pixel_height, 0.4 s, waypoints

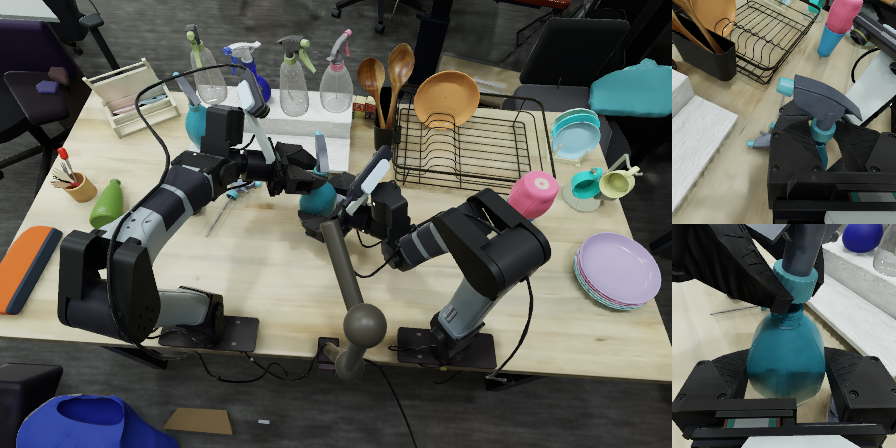R -41 732 480, -81 24 53, 55 0 84, 82. L -24 627 478, 90 37 21, 30 -21 -93, 28. Camera 849, 1 87 49, 100 -1 0

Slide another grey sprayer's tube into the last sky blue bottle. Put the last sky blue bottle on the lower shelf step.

R314198117500500500460 L320170218498500503472
